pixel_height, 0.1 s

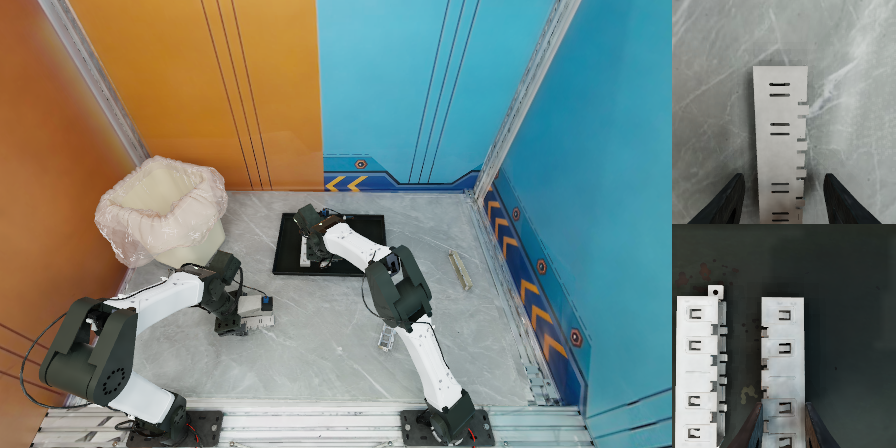R -33 835 581, 1 90 43, 100 -2 1, 30. L -249 848 363, 24 97 2, 13 -1 -99, 58. Camera 871, 0 77 64, 100 0 0

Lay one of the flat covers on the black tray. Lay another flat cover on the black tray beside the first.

R327254032500500499494 L245323020500499499501
